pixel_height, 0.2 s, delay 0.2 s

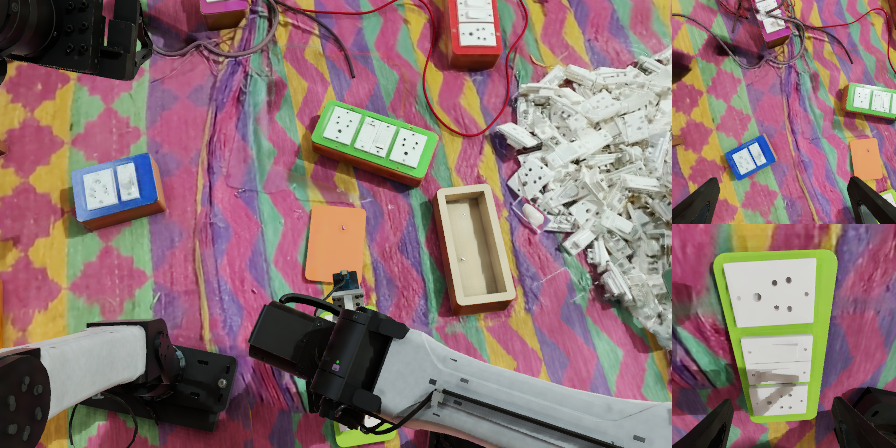R 28 643 21, 4 100 -2, 99 -3 12, 73. L -226 381 315, 9 87 49, 98 1 -19, 95. Camera 704, 0 94 33, 100 0 0

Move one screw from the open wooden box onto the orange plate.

R410317096502499504501
